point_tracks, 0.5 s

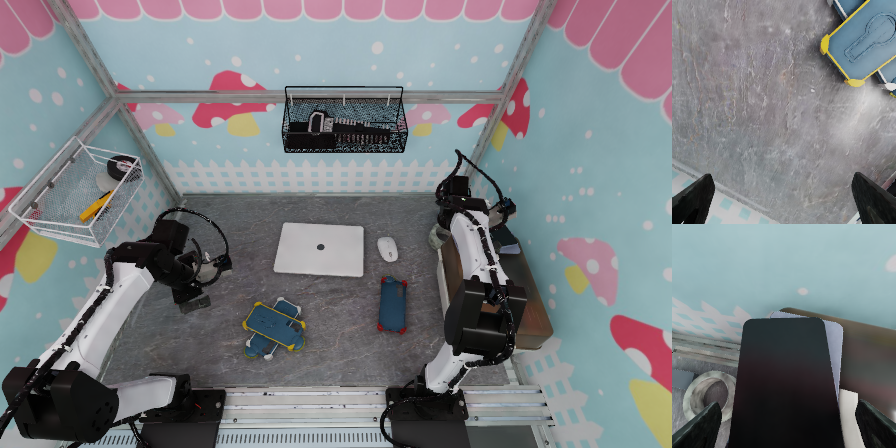R 408 36 811, 76 27 59, 21 76 -61, 97. L -354 167 785, 8 43 90, 42 80 -42, 100. Camera 896, 1 -63 -78
0: (463.5, 225.1, 0.740)
1: (475.1, 220.8, 0.847)
2: (497.2, 254.8, 0.775)
10: (176.1, 274.7, 0.677)
11: (207.1, 308.2, 0.760)
12: (196.7, 267.6, 0.810)

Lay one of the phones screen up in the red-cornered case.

0: (462.9, 225.5, 0.741)
1: (475.1, 222.3, 0.846)
2: (495.5, 253.7, 0.779)
10: (176.1, 274.7, 0.677)
11: (207.1, 308.2, 0.760)
12: (196.6, 267.6, 0.810)
